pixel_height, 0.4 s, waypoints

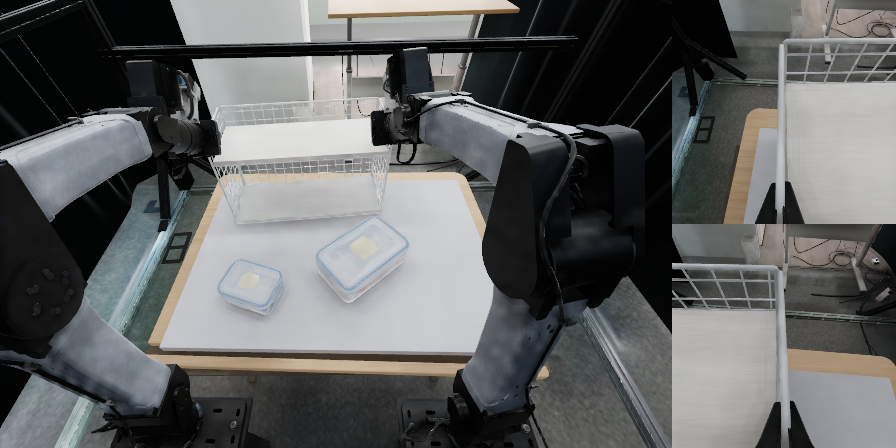R 111 355 581, -4 59 81, 100 -2 7, 5. L -285 353 545, -5 60 80, 100 0 6, 5. Camera 585, -2 76 65, 100 2 0

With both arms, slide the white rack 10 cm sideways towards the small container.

R387130232500499502538 L206142234501498502539
